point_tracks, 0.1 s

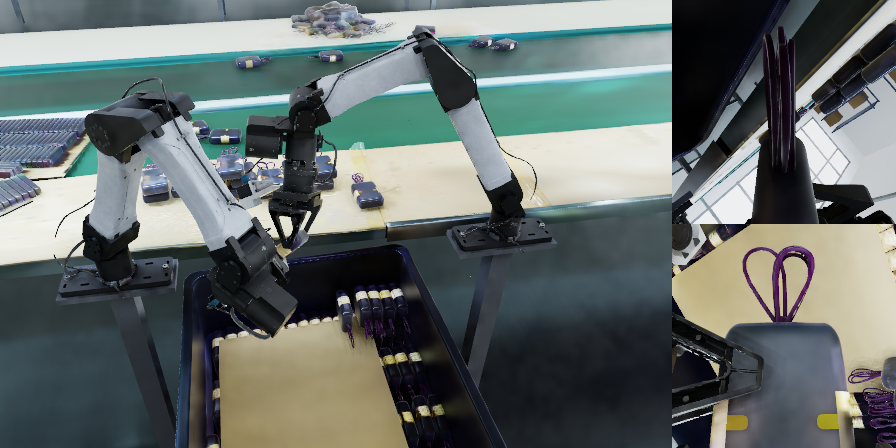R -78 25 996, -9 98 16, 22 -14 97, 84. L -111 59 987, 27 -20 94, -61 -79 1, 25. Camera 697, 0 -80 -60
0: (299.2, 173.2, 0.977)
1: (285.5, 242.4, 0.946)
2: (302.0, 233.3, 1.047)
10: (248.1, 274.2, 0.874)
11: (268.6, 246.1, 0.987)
12: (283.4, 265.4, 0.987)

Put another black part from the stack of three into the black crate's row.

0: (300.8, 160.0, 0.973)
1: (286.9, 229.3, 0.943)
2: (303.7, 220.8, 1.044)
10: (248.1, 274.2, 0.874)
11: (270.3, 248.3, 0.987)
12: (281.6, 263.1, 0.987)
